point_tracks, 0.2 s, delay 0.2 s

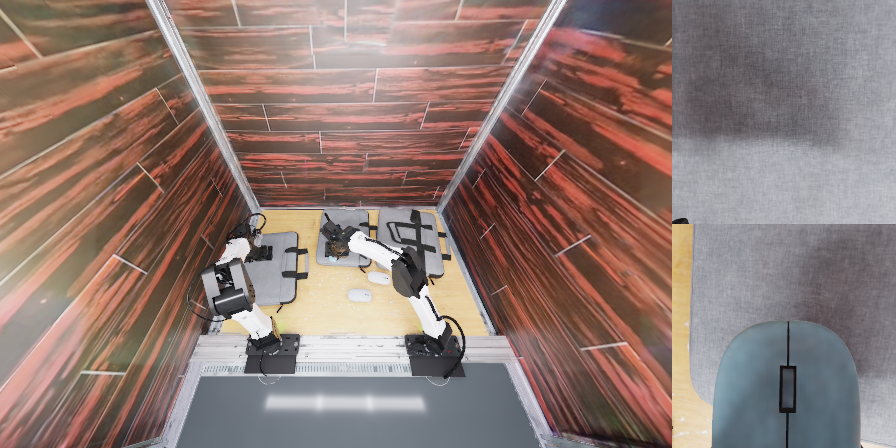R -11 139 931, -19 36 91, 98 7 18, 57. L -358 158 932, -1 37 93, 100 -7 4, 89. Camera 907, -1 -63 -78
0: (338.9, 246.7, 0.822)
1: (325.8, 252.8, 0.924)
2: (341.6, 253.4, 0.938)
10: (251.4, 251.0, 0.820)
11: (272.7, 256.1, 0.934)
12: (249.6, 258.0, 0.929)

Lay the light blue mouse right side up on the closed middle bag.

0: (350.5, 235.7, 0.872)
1: (341.7, 241.4, 0.984)
2: (351.2, 239.3, 0.992)
10: (251.4, 251.1, 0.821)
11: (272.8, 256.2, 0.934)
12: (249.6, 258.0, 0.930)
